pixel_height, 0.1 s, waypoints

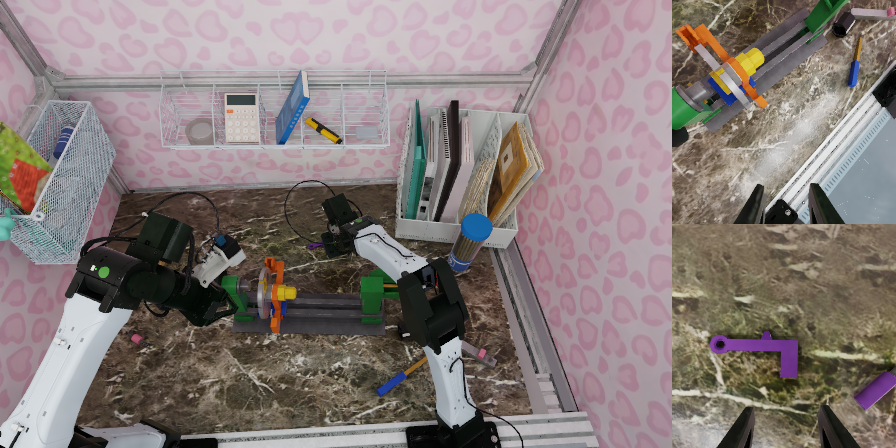R 4 918 576, -16 88 45, 94 0 34, 44. L -198 678 292, 48 87 15, 72 -28 -64, 29. Camera 979, 0 82 57, 100 0 0

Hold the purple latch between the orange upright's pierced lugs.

R338245046499500501499 L228306301500500501499
